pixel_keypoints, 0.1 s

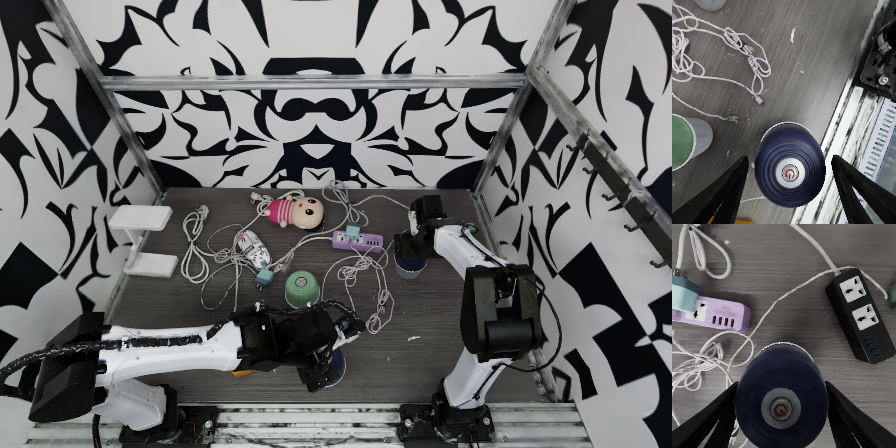R 217 73 945, -3 24 97, 100 -4 4, 81. L -21 291 744, 43 39 81, 41 72 -56, 88. Camera 883, 1 -63 -78

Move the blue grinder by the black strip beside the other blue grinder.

R594507434563520443595517444 L456678454497726455476652464
